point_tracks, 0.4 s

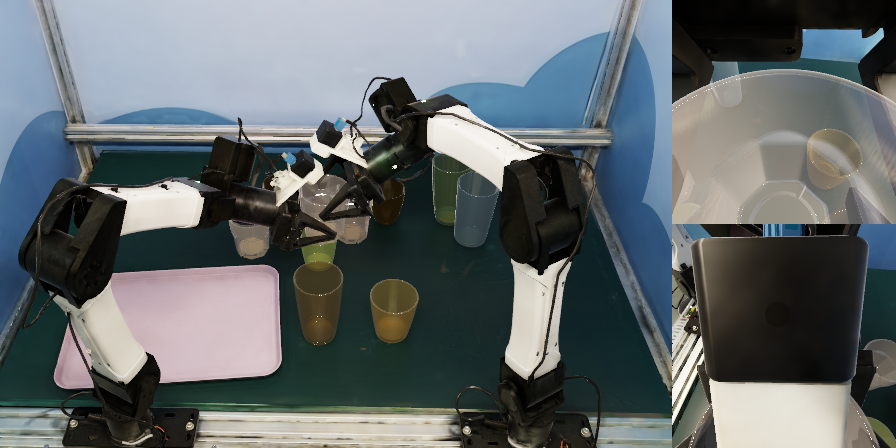R -19 -42 1142, -83 50 26, -15 -64 75, 83. L -19 -6 1173, 93 19 33, 14 63 -76, 74. Camera 963, 0 -76 -65
0: (386.5, 159.5, 1.112)
1: (328.7, 217.9, 1.103)
2: (319.9, 179.5, 1.181)
10: (255.6, 205.8, 1.133)
11: (328.3, 238.2, 1.137)
12: (321.2, 203.2, 1.208)

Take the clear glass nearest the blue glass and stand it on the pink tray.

0: (386.0, 159.5, 1.108)
1: (328.6, 220.8, 1.094)
2: (318.8, 177.2, 1.184)
10: (255.6, 205.9, 1.133)
11: (328.4, 236.1, 1.141)
12: (321.0, 203.6, 1.207)
